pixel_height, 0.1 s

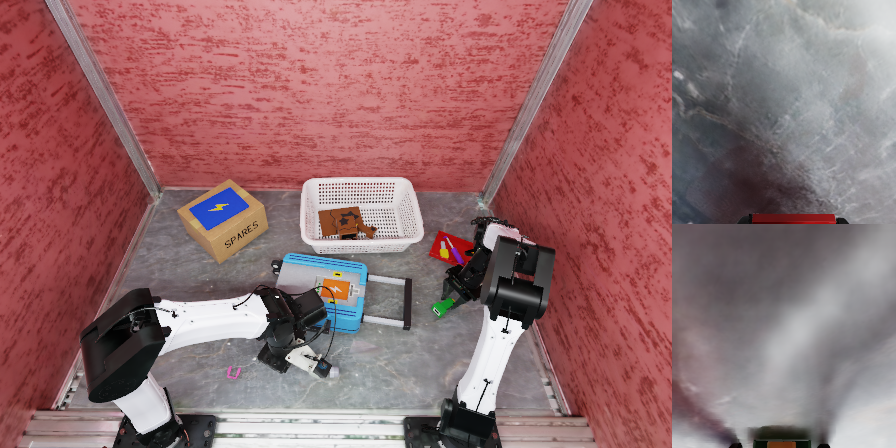R 325 867 454, -33 92 -21, 56 1 -83, 29. L -105 840 290, 1 100 1, -48 1 -88, 32. Camera 882, 1 77 64, 100 -1 0

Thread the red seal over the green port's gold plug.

R450302020498501502511 L286358042500500500496
